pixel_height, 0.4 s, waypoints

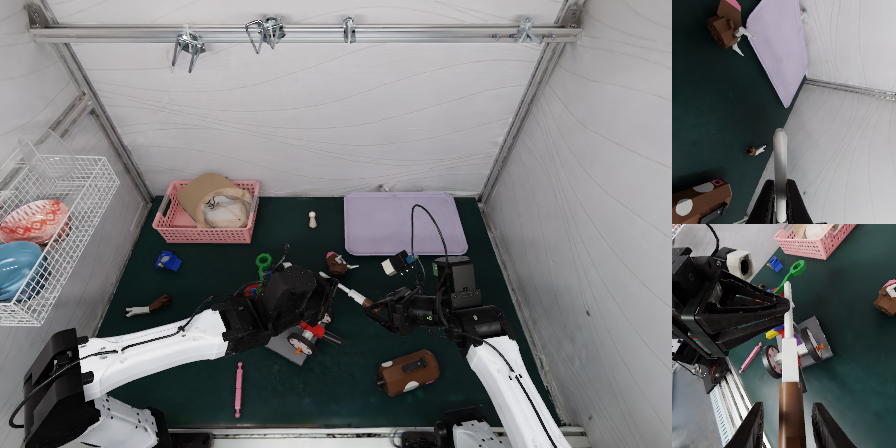R 80 666 343, -81 49 32, 56 51 66, 37. L -5 670 398, 57 49 67, 26 -87 41, 7. Camera 900, 0 76 65, 100 0 0

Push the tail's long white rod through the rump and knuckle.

R374306236501500500501 L333285230500499500493
